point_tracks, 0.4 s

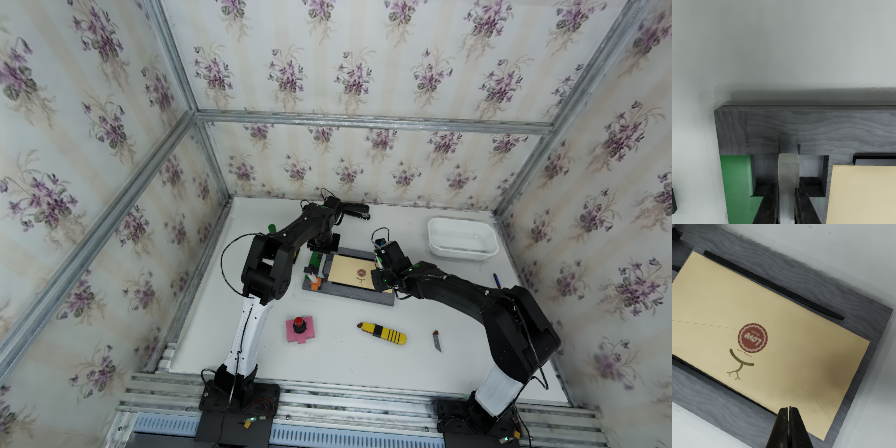R 142 168 924, -16 14 98, 96 -20 19, 0. L -38 98 1029, 2 51 86, 98 14 -11, 12. Camera 889, 1 -65 -76
0: (393.9, 278.1, 0.806)
1: (377.6, 277.2, 0.922)
2: (383.4, 275.8, 0.925)
10: (323.1, 235.7, 0.925)
11: (329.6, 252.3, 1.027)
12: (320.9, 250.9, 1.030)

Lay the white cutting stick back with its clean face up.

10: (323.8, 237.6, 0.934)
11: (329.3, 254.5, 1.035)
12: (321.6, 253.2, 1.038)
